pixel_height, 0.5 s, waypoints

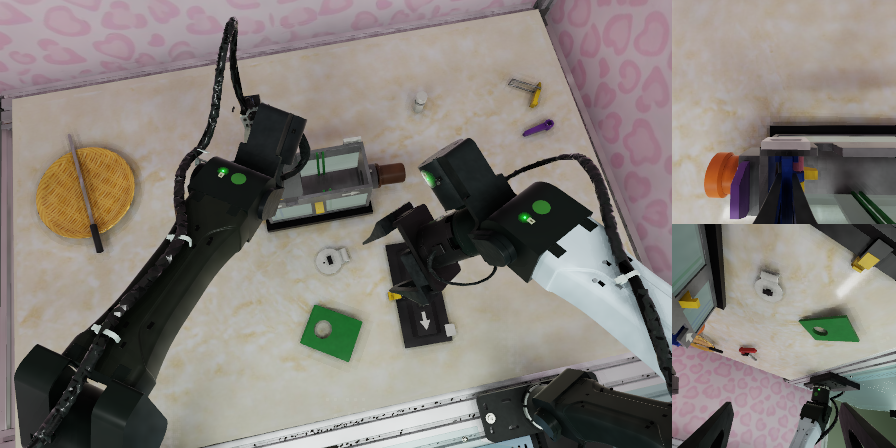R 71 600 114, -60 79 -10, 49 26 -83, 75. L -108 647 274, -9 86 49, 98 0 18, 7. Camera 767, 0 96 28, 100 0 0

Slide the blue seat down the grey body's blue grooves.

R384264166500500500499 L268173114499500500514
